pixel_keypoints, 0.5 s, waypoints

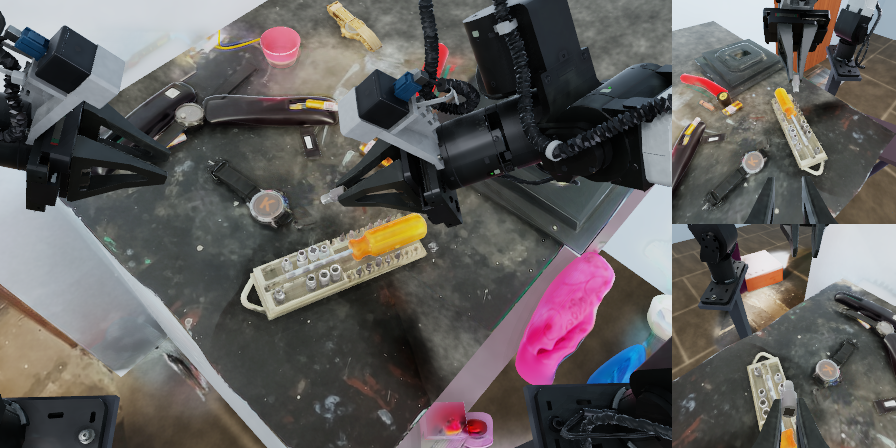R 14 -31 495, -88 28 38, -8 -88 47, 11. L -159 -53 469, 89 18 41, 5 86 -50, 20. Camera 569, 2 -50 -87

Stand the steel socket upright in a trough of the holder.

R663387502523427436521398427 L257402554403433483404378484
